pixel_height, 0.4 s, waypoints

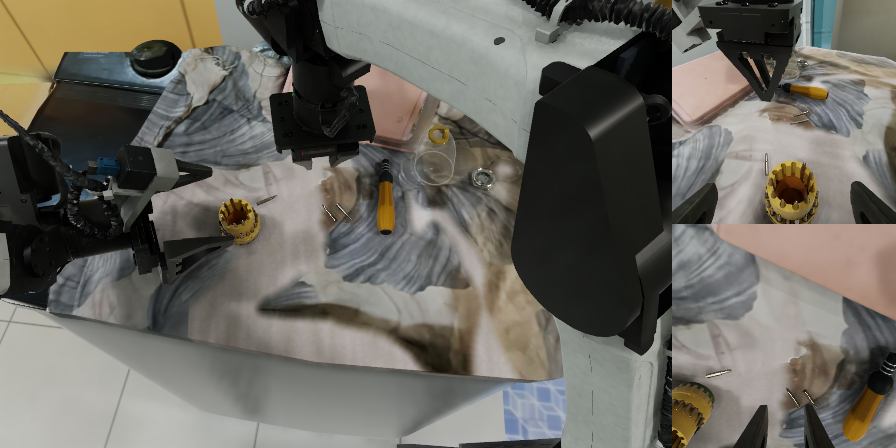R -8 482 302, -3 100 3, 99 3 17, 24. L -129 478 236, 90 27 34, 35 2 -94, 87. Camera 546, 2 91 41, 100 -2 0

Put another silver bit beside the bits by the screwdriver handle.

R276174055486596502501 L186218063496490498501
